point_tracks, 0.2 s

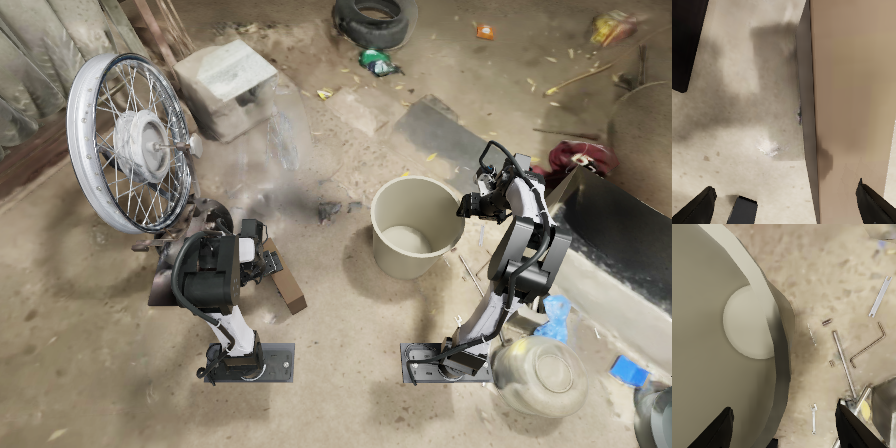R 390 -29 1017, -18 23 96, 98 9 16, 65. L -233 154 1078, -5 37 93, 91 -38 20, 92. Camera 1213, -1 -47 -88
0: (495.8, 202.2, 0.902)
1: (456.8, 212.6, 1.010)
2: (483.6, 215.5, 1.024)
10: (253.7, 263.8, 0.967)
11: (277.4, 266.8, 1.089)
12: (243.0, 281.5, 1.067)

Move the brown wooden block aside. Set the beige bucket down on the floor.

0: (493.2, 203.0, 0.914)
1: (455.2, 213.3, 1.022)
2: (481.5, 216.1, 1.035)
10: (265.9, 258.8, 0.971)
11: (287.3, 261.3, 1.095)
12: (254.3, 278.2, 1.069)
